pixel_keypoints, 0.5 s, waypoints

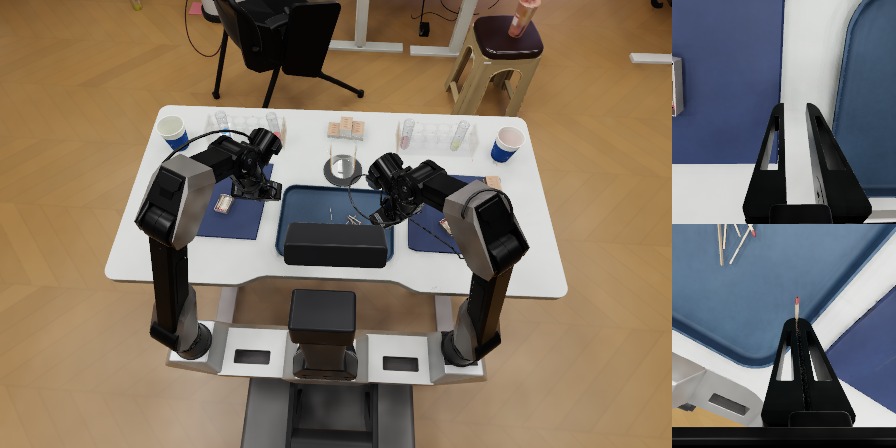R 127 -5 951, -12 29 95, 85 -46 25, 1. L -190 -65 987, 1 22 98, 100 7 -3, 14. Camera 909, 1 -47 -88

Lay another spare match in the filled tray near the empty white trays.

R601477494580502496585498494 L451448495465470495449469495
